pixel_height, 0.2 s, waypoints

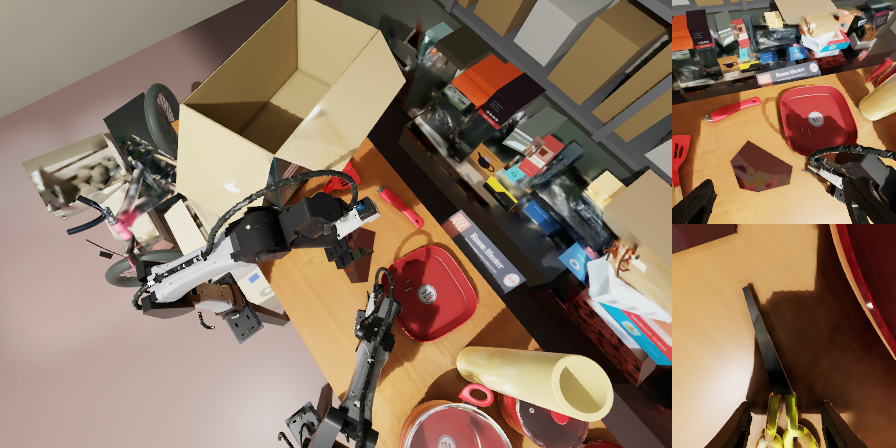R 107 1017 46, 4 97 24, 98 0 -18, 52. L 53 668 211, 75 63 20, 32 -7 -95, 92. Camera 1032, 0 94 33, 100 0 0

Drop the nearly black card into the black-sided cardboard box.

R373321048500501500501 L360241317484481512501
